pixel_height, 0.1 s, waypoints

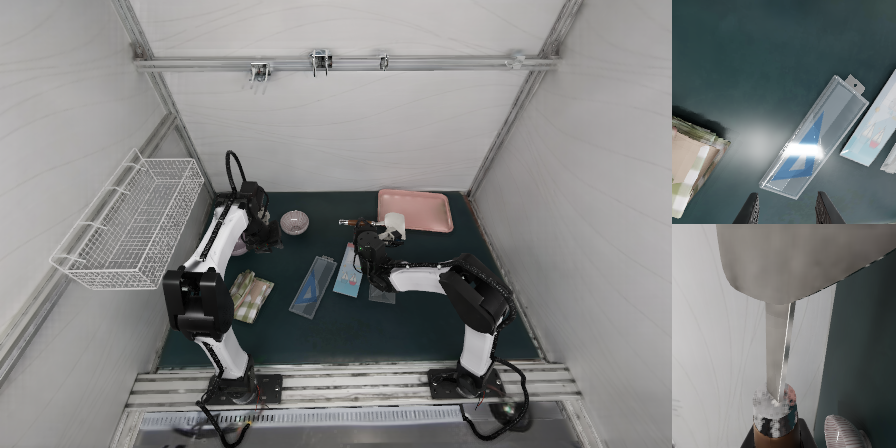R 87 697 582, -8 15 99, 1 99 -15, 18. L -185 701 486, 25 95 16, 93 -28 22, 33. Camera 877, 0 77 64, 100 0 0

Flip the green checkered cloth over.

R361223181501500502491 L247273139492581533501
